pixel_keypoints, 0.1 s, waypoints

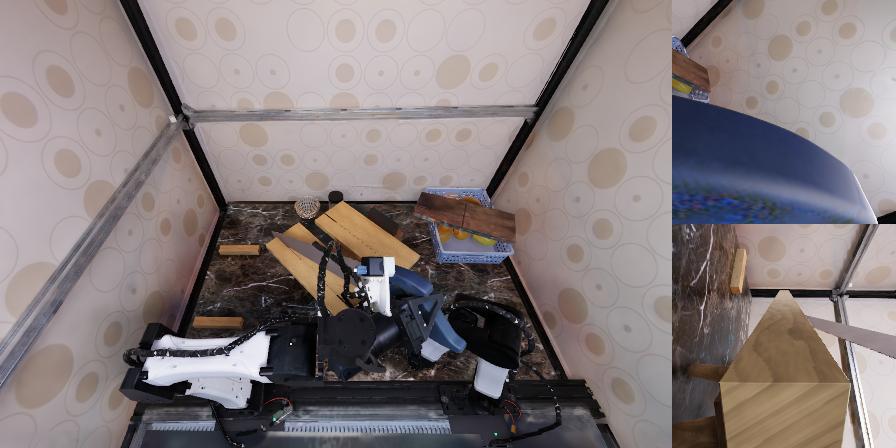R 29 214 805, -78 -48 40, 0 -64 -77, 19. L 159 129 472, 85 -38 36, 34 -12 -93, 28. Camera 891, -1 -65 -76

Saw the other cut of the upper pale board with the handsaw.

R545649500510613494510608513 L505637629560593652554591592
